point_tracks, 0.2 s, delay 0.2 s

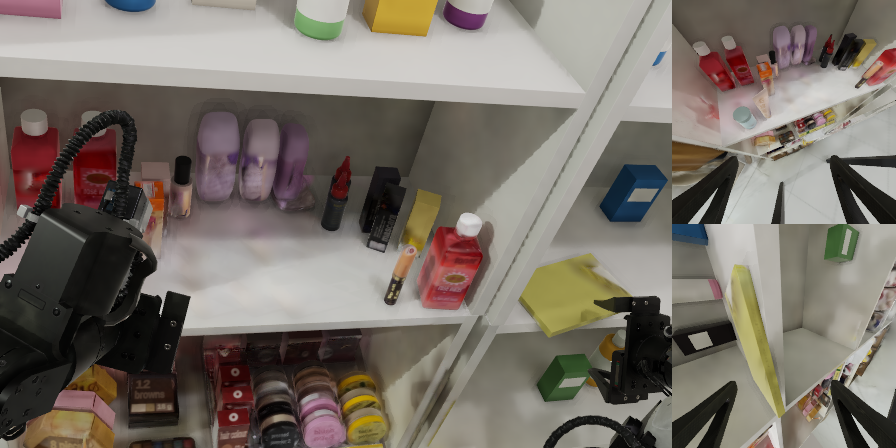R 370 159 995, -35 -10 93, -5 99 9, 94. L -199 70 659, 0 -10 100, 97 26 2, 94. Camera 703, 21 -73 -66
0: (667.3, 362.3, 0.883)
1: (603.7, 297.8, 0.990)
2: (597.1, 377.7, 1.000)
10: (73.4, 331.8, 0.539)
11: (181.1, 315.6, 0.660)
12: (61.3, 284.1, 0.657)

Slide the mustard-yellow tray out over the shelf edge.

0: (669.9, 358.1, 0.882)
1: (607.4, 291.4, 0.987)
2: (600.4, 370.6, 1.002)
10: (73.5, 331.6, 0.539)
11: (181.2, 315.3, 0.660)
12: (61.4, 283.8, 0.657)
